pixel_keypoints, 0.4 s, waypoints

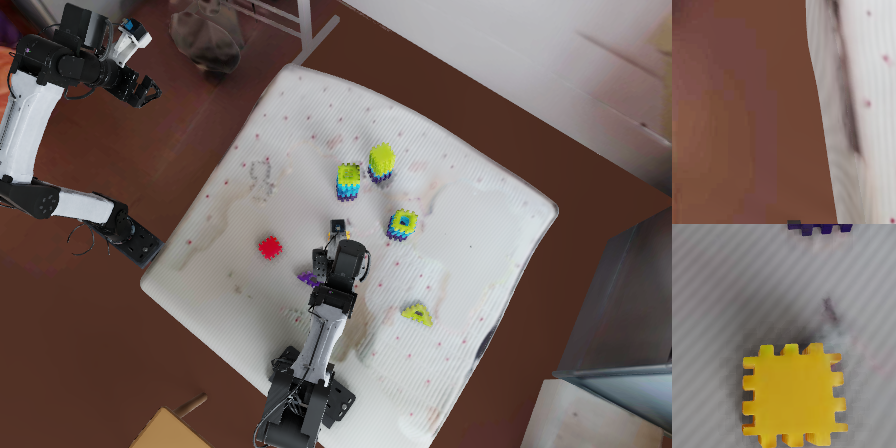R 5 63 1190, -3 -40 92, 100 -2 3, 73. L -420 -305 1064, 29 -10 95, 80 57 -19, 94. Camera 1234, 0 -31 -95

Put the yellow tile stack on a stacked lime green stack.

R504555544485521539519519538 L264272500326310499286267500
